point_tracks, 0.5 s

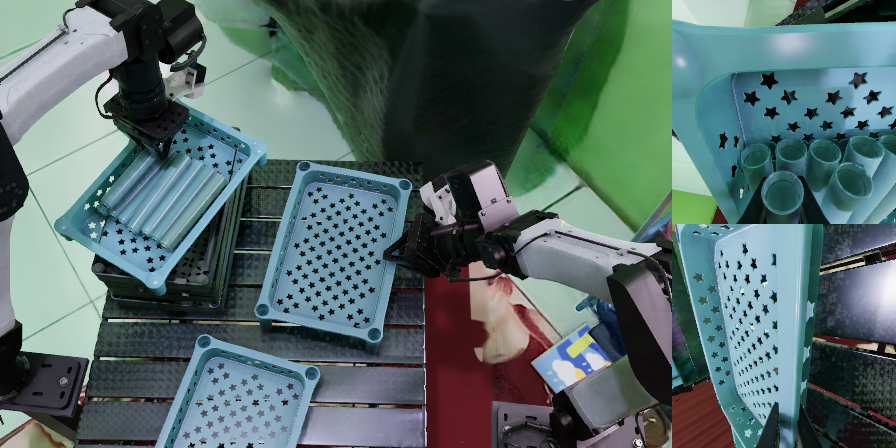R 85 47 1021, -71 18 68, 67 47 57, 11. L -265 -109 1017, -7 56 82, 85 47 -25, 20. Camera 988, 0 -47 -88
0: (460.5, 243.0, 0.939)
1: (386.6, 251.1, 1.012)
2: (399.7, 260.5, 1.030)
10: (143.1, 91.1, 0.918)
11: (166.9, 156.0, 1.012)
12: (145.5, 143.9, 1.022)

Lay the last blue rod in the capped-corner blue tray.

0: (464.8, 253.7, 0.946)
1: (397.5, 268.3, 1.027)
2: (406.6, 274.5, 1.037)
10: (140.4, 91.2, 0.916)
11: (159.4, 153.0, 1.012)
12: (148.8, 147.1, 1.017)
